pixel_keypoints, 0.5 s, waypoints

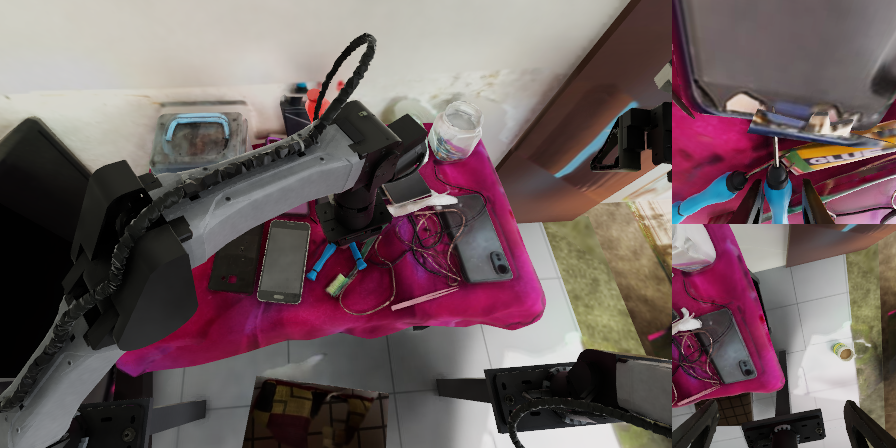R 371 -67 423, 0 19 98, 99 15 -3, 92. L 26 27 583, 1 49 87, 94 -31 16, 29. Camera 558, 4 -41 -91

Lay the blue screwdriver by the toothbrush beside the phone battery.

R888349501752408501846429500 L518464501524519498507527503
